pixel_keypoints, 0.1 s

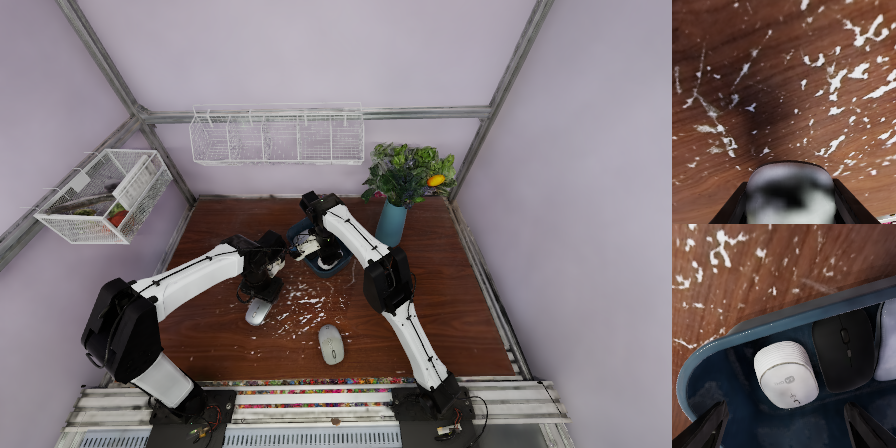R -38 95 846, -4 58 82, -42 -75 51, 82. L -208 218 756, -1 64 77, 93 29 -23, 55. Camera 798, 0 -63 -78

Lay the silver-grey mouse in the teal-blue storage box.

R490503431491556440486509449 L421578479434618474426597489
